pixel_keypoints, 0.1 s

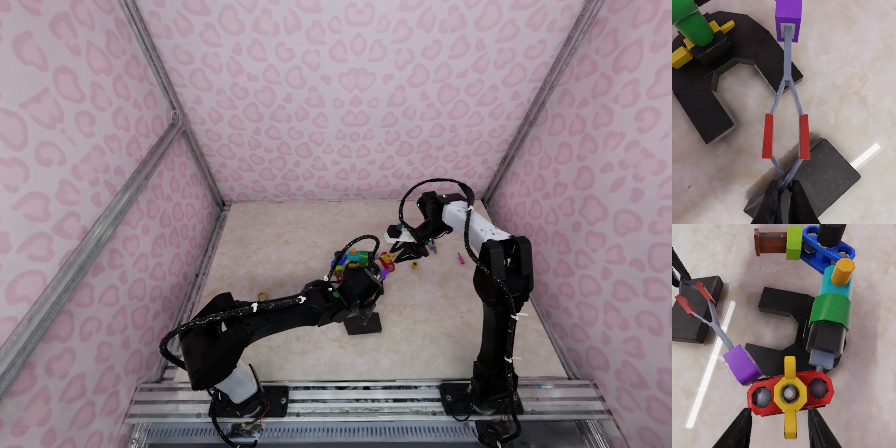R 191 100 892, -64 61 46, -20 -72 67, 36. L 76 233 825, 34 22 91, 80 44 -40, 10. Camera 872, -1 -66 -75

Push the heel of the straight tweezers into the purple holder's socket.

R586513500558554509554536500 L514620500529621503522614497
